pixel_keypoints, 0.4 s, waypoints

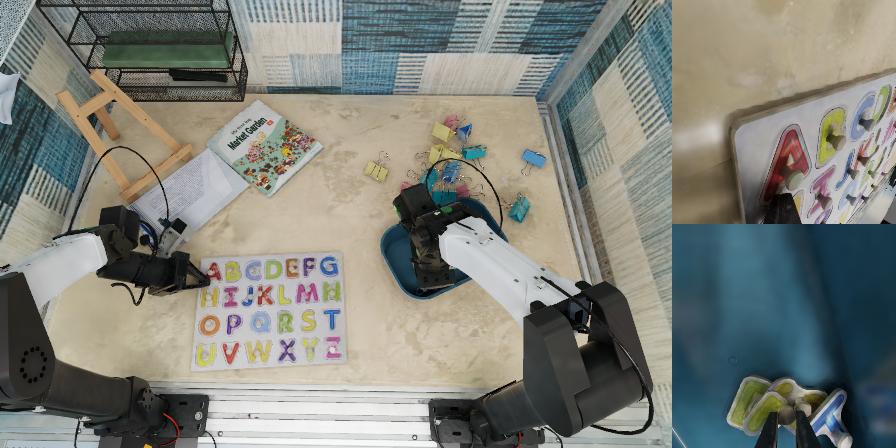R 193 93 783, 19 34 92, 11 92 -36, 9. L -273 118 794, 65 28 70, 75 -31 -58, 0. Camera 791, -1 -40 -92

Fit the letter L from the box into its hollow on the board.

R602525414597545426600561428 L311572508370590513363593511
